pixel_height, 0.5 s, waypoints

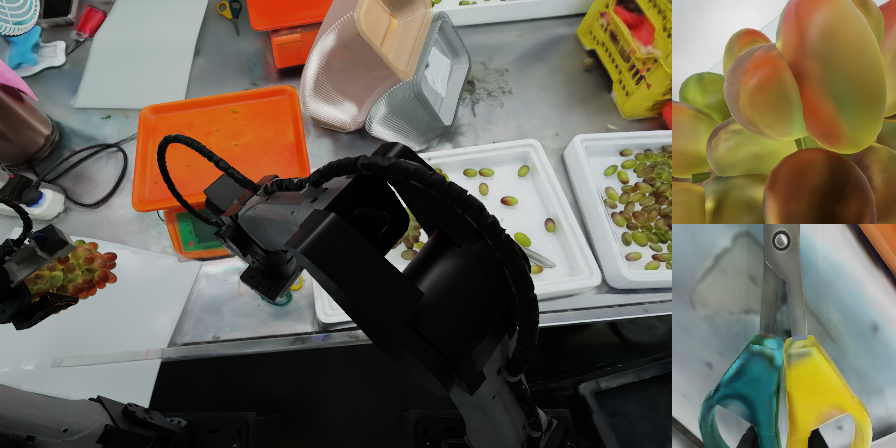R -118 617 186, -10 99 -6, 54 10 84, 25. L -489 589 186, 22 92 32, 64 11 -76, 85. Camera 654, -4 90 43, 100 4 0

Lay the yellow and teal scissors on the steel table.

R286286019500502498494 L062283054499499500496
